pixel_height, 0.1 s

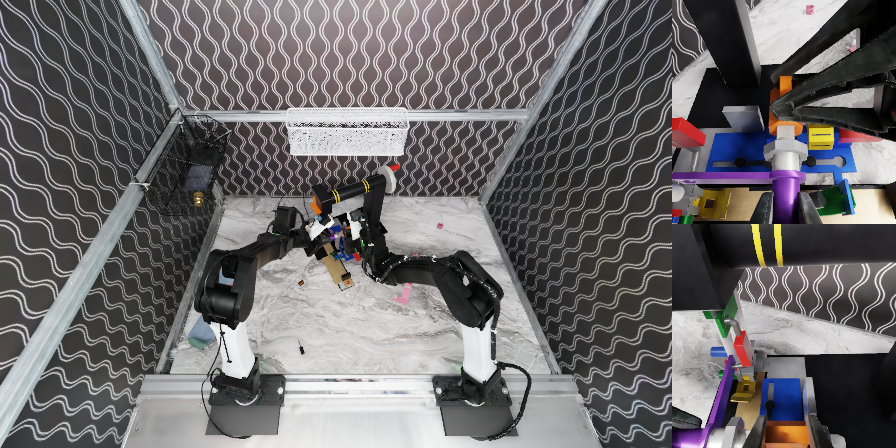R 38 760 589, -42 30 86, 90 3 43, 23. L -32 777 563, 76 52 40, 43 6 -90, 16. Camera 900, 0 78 63, 100 0 0

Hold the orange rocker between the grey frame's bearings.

R348229140500500500513 L327238125502500500484
